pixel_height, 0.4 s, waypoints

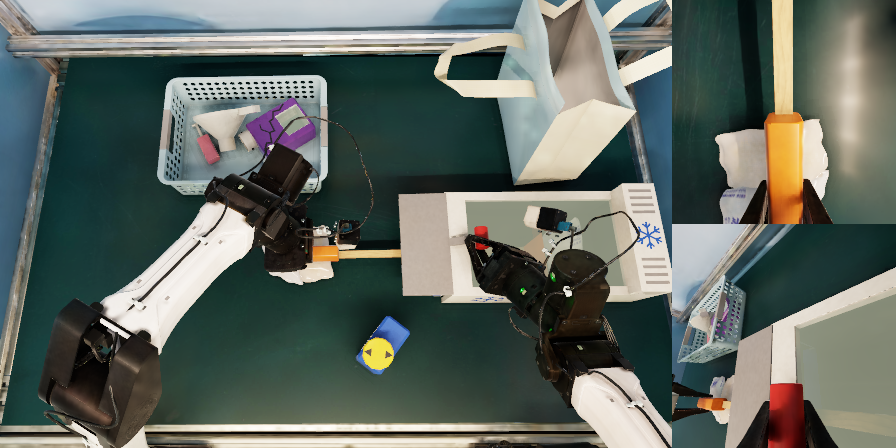R 218 747 193, -45 50 74, 75 67 0, 20. L -59 795 193, 31 95 -5, 0 -5 -100, 22. Camera 853, -1 96 29, 100 1 0

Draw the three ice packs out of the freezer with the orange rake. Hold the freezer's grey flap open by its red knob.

R484240111502505503480 L312247060505500497478
